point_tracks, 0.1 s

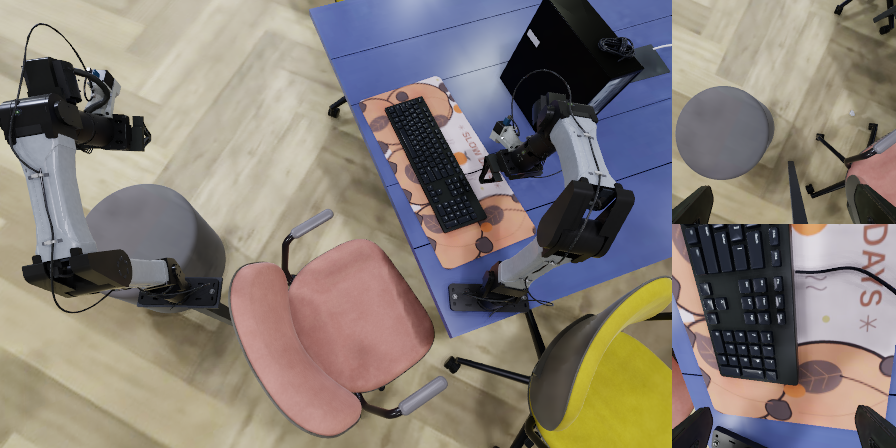R 412 -118 954, -24 35 90, 94 -15 31, 91. L -447 -186 797, 1 -12 99, 100 3 -1, 92. Camera 978, 0 -36 -93
0: (531.6, 152.7, 0.845)
1: (479.9, 179.9, 0.937)
2: (515.1, 175.1, 0.971)
10: (88.1, 129.2, 0.678)
11: (152.0, 137.1, 0.797)
12: (99.5, 135.8, 0.798)

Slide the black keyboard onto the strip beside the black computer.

0: (518.6, 159.0, 0.879)
1: (470.1, 188.3, 0.960)
2: (502.5, 182.6, 1.003)
10: (88.0, 129.1, 0.678)
11: (152.0, 137.0, 0.797)
12: (99.4, 135.6, 0.798)
